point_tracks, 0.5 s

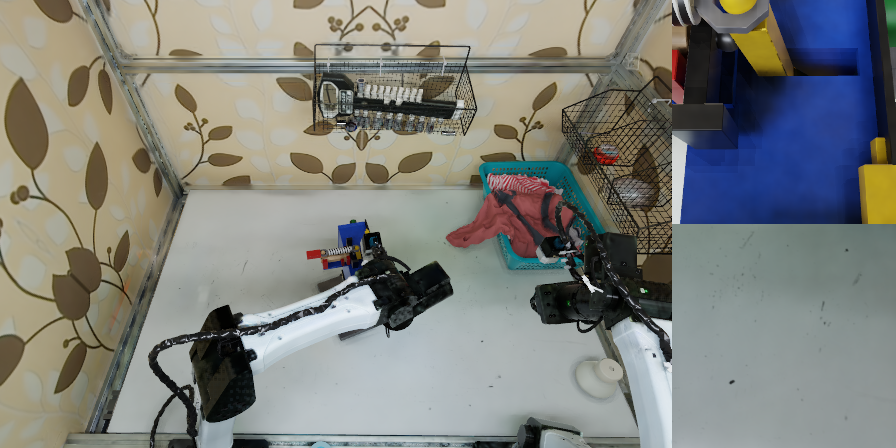R 397 151 746, -4 20 98, 99 -9 5, 27. L 69 126 787, -13 -4 99, 98 -15 12, 65. Camera 893, -2 -63 -78
0: (583.5, 302.0, 0.629)
1: (530.6, 303.5, 0.745)
2: (554.1, 301.0, 0.748)
10: (385.0, 300.5, 0.668)
11: (390.2, 282.8, 0.792)
12: (349.3, 289.8, 0.782)

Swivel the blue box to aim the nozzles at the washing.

0: (583.4, 301.9, 0.629)
1: (530.5, 303.5, 0.745)
2: (554.0, 301.0, 0.748)
10: (390.8, 300.8, 0.671)
11: (391.2, 280.0, 0.795)
12: (352.5, 289.7, 0.782)
